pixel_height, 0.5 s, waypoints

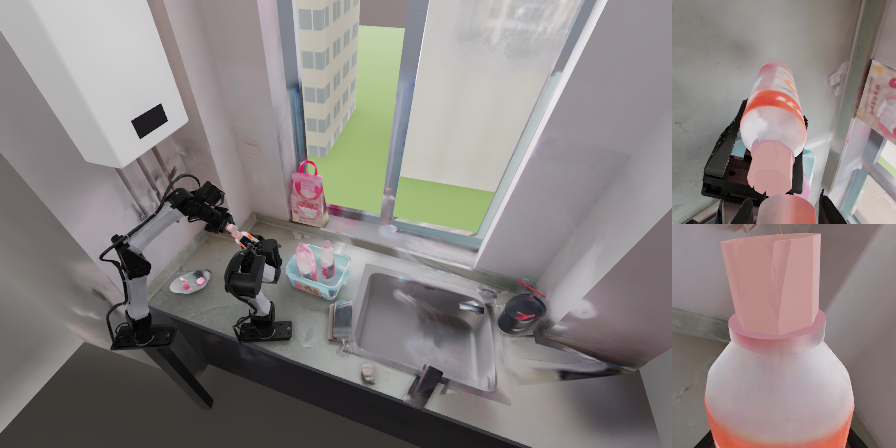R -377 975 899, -74 4 68, 59 -45 67, 58. L -420 868 873, 33 88 35, 30 -45 84, 32. Camera 1165, 0 70 72, 100 0 0

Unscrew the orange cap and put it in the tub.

R248241194502501500460 L229227307501498499468
